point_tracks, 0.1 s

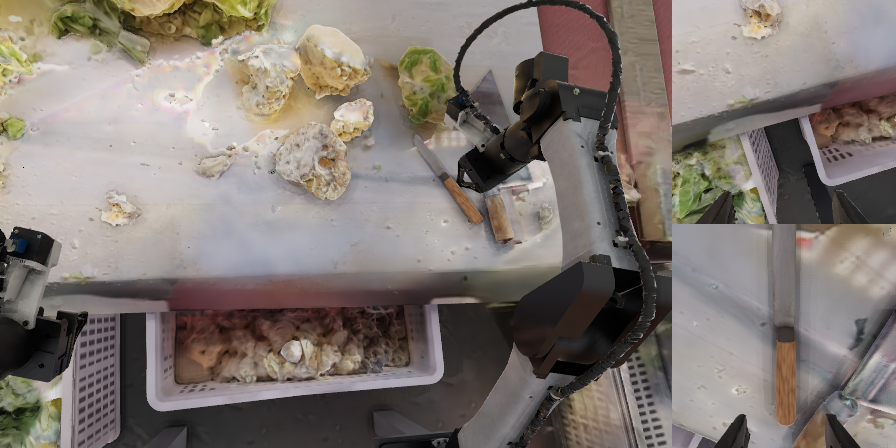R 228 -83 771, -19 20 96, 81 -52 27, 45. L -330 106 542, -5 -12 99, 97 23 7, 57. Camera 771, 15 -24 -96
0: (513.4, 148.6, 0.656)
1: (458.5, 184.2, 0.762)
2: (487.1, 165.0, 0.780)
10: (-18.7, 356.4, 0.423)
11: (87.6, 321.9, 0.545)
12: (20.6, 307.9, 0.539)

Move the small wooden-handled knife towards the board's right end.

0: (513.4, 148.6, 0.656)
1: (458.7, 184.0, 0.763)
2: (486.9, 165.1, 0.780)
10: (-43.1, 354.0, 0.410)
11: (69.6, 314.0, 0.532)
12: (-0.8, 301.8, 0.524)
